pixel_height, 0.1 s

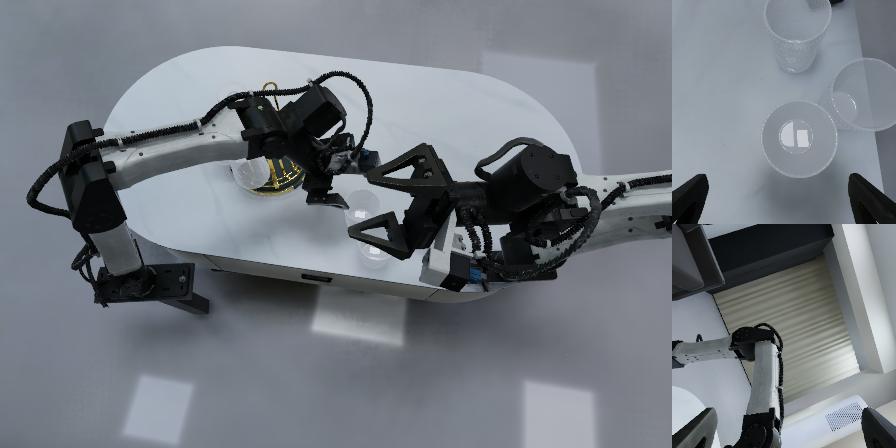R 30 427 178, -96 -25 -13, 20 -93 32, 94. L 14 696 342, 58 81 -8, -22 7 -97, 93. Camera 854, -1 94 35, 100 2 0

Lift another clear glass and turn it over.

R367207427500500500501 L354188153495512503501
